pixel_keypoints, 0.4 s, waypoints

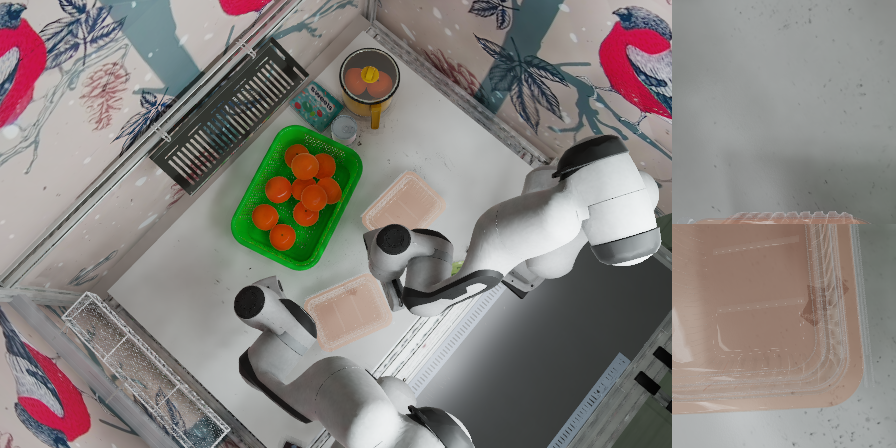R 121 138 1362, 0 38 93, -32 -88 36, 78. L -118 245 1324, 20 32 93, -28 -89 36, 64. Camera 1523, 1 -19 -98

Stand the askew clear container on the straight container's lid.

R556558497559606496544555497 L440629512452619510461662512
